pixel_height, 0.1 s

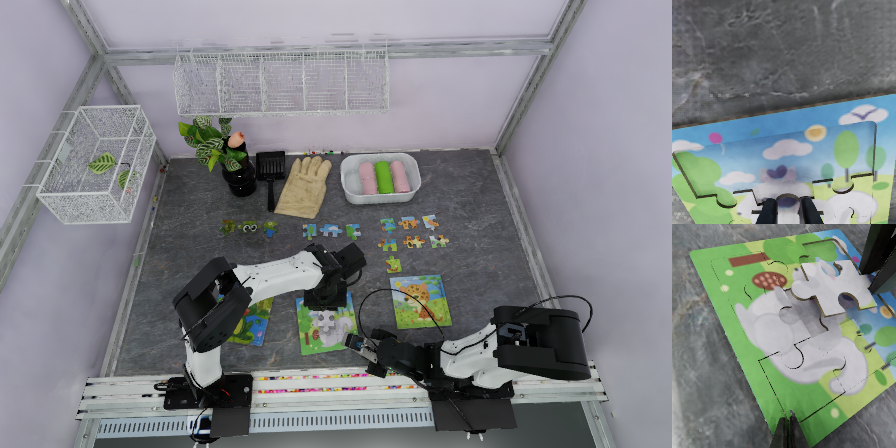R 50 951 244, -68 60 41, 34 -24 91, 0. L -26 932 338, 1 100 1, 100 -1 -2, 12. Camera 970, 0 85 53, 100 0 0

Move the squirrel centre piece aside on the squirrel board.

L325309036499530502488
